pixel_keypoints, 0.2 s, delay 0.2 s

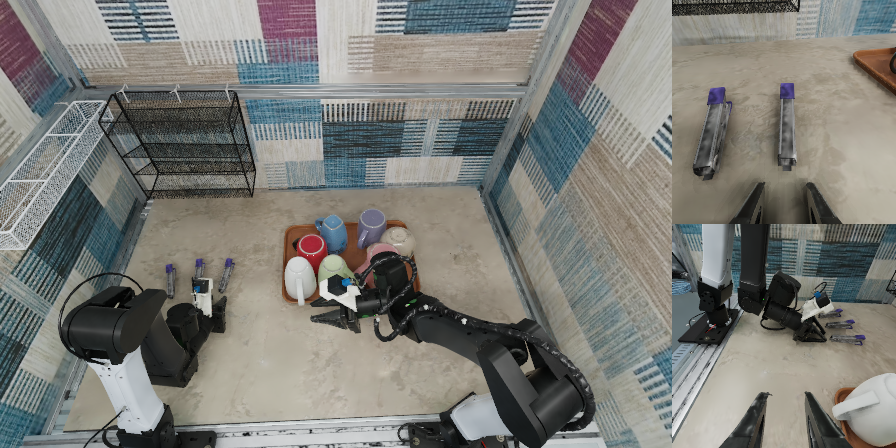R -42 188 774, -96 20 18, -4 -79 62, 30. L -319 204 968, 10 -43 90, 99 8 -7, 33. Camera 883, -2 -64 -77

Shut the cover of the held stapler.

R535617500481645503480616498 L353655437387608443364605444
